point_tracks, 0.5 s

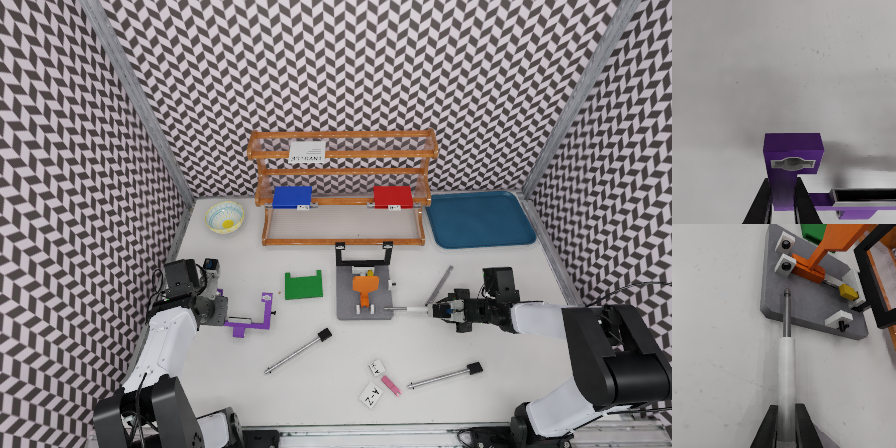R 247 219 900, -73 13 67, 1 -98 20, 13. L -304 210 865, -7 21 97, 99 10 5, 16. Camera 875, -2 -63 -77
0: (478.8, 310.7, 0.820)
1: (432.2, 315.8, 0.897)
2: (431.6, 302.4, 0.904)
10: (197.6, 310.2, 0.748)
11: (220.1, 309.5, 0.865)
12: (205.4, 308.3, 0.864)

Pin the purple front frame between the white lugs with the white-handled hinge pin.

0: (473.0, 310.7, 0.823)
1: (426.3, 313.0, 0.898)
2: (425.9, 305.0, 0.902)
10: (228.9, 315.0, 0.722)
11: (244.5, 296.6, 0.842)
12: (236.0, 296.0, 0.840)
